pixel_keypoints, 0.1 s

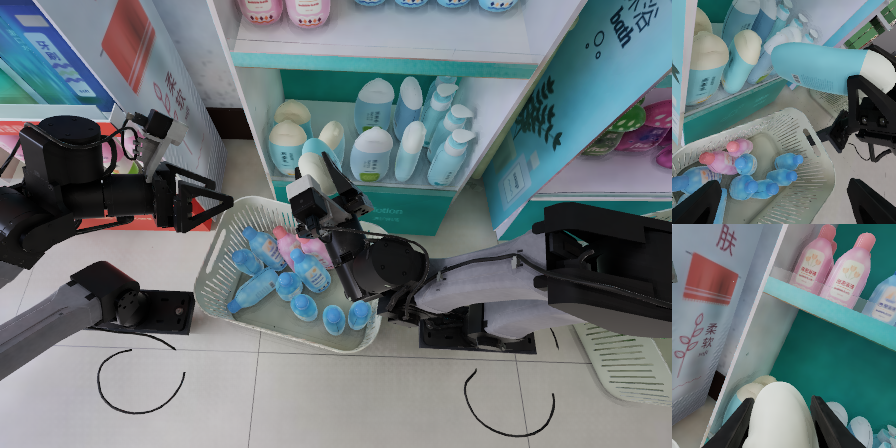R -32 -80 523, -39 -90 19, 86 -43 -26, 43. L -185 -48 556, 84 -8 54, 53 35 -77, 91. Camera 905, 0 -39 -92

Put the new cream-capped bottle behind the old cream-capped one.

R507530500468422491480412511 L276476523374496522358439505
